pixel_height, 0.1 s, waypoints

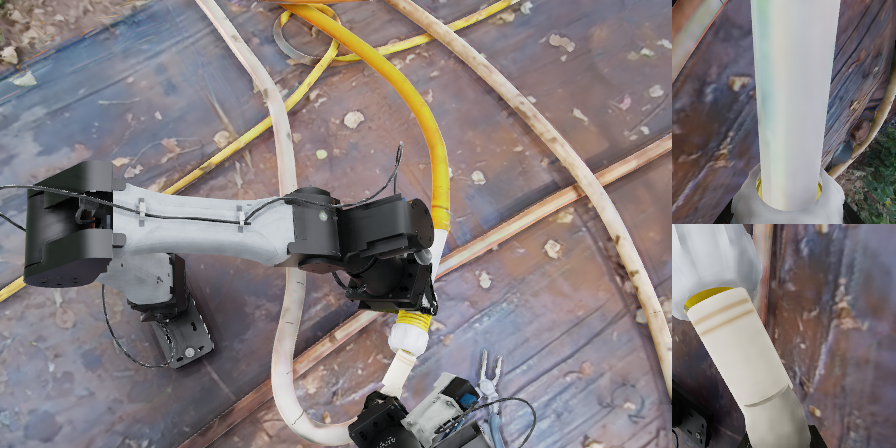R 56 869 15, -13 83 54, 57 51 -65, 25. L 108 872 144, 56 77 -32, 77 -62 -13, 46. Camera 1003, 0 96 29, 100 0 0

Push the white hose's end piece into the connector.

R379404136502498500475 L416307132500500500454
